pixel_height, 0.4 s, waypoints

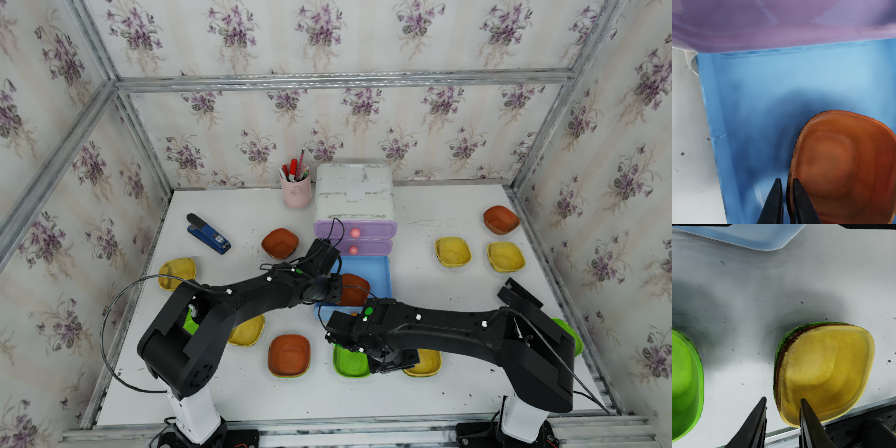R 141 812 288, 34 92 17, 93 -36 8, 27. L -15 826 468, 28 86 43, 96 -22 -18, 9. Camera 877, 0 77 64, 100 0 0

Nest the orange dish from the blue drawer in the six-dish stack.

R398346103507492499501 L330291050498500499491
